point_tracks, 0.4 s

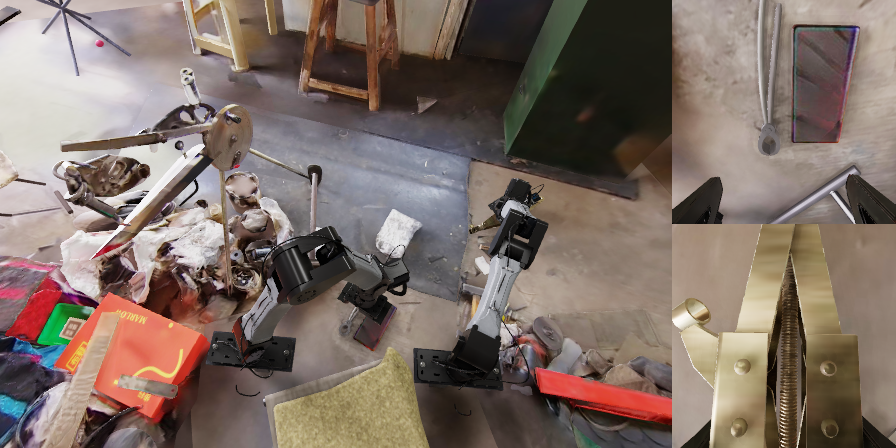R 620 -30 1302, 41 9 91, 44 85 -29, 71. L 77 242 1026, -3 52 85, 84 47 -25, 88. Camera 1137, 2 -51 -86
0: (506.7, 211.8, 1.193)
1: (498.7, 205.5, 1.315)
2: (513.3, 226.6, 1.289)
10: (367.2, 293.7, 0.923)
11: (379.1, 318.4, 1.012)
12: (346.7, 298.4, 1.040)

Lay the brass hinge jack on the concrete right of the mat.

0: (505.4, 214.1, 1.216)
1: (501.6, 212.1, 1.331)
2: (509.0, 223.7, 1.317)
10: (367.2, 293.7, 0.923)
11: (379.3, 318.5, 1.012)
12: (346.6, 298.3, 1.040)
